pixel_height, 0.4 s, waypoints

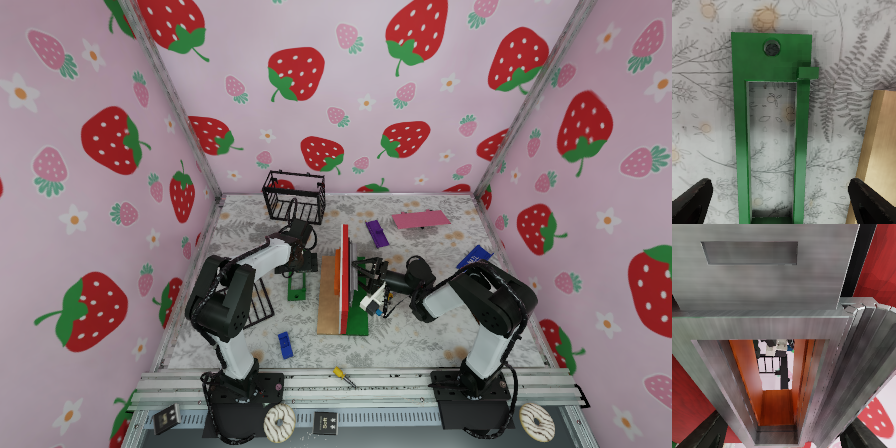R 59 720 397, -96 0 29, 0 -100 0, 72. L -127 825 469, -1 96 29, 100 -1 7, 91. Camera 878, 0 78 62, 100 0 0

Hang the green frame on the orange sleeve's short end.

R355271158500500500459 L296270043495500502501
